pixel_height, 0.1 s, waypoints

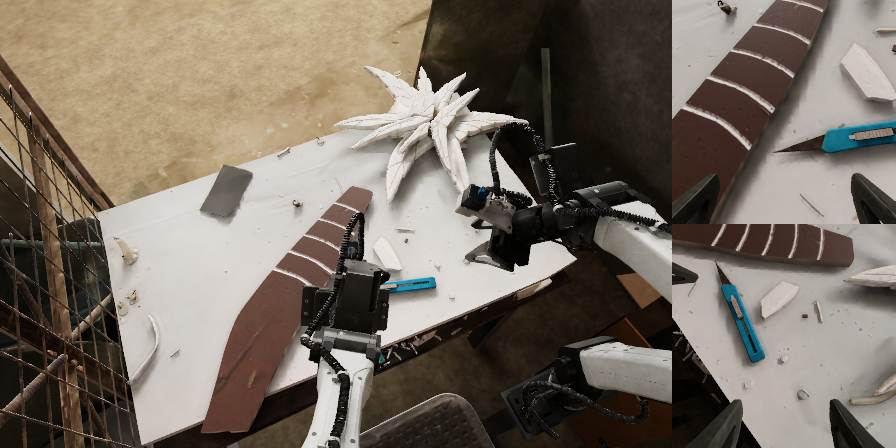R 241 750 396, -58 79 18, 31 1 95, 63. L 10 807 316, -7 77 63, 99 10 -1, 94. Camera 873, 0 87 50, 100 0 0

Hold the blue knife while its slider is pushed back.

R455258087501471510494 L342291072505498500500
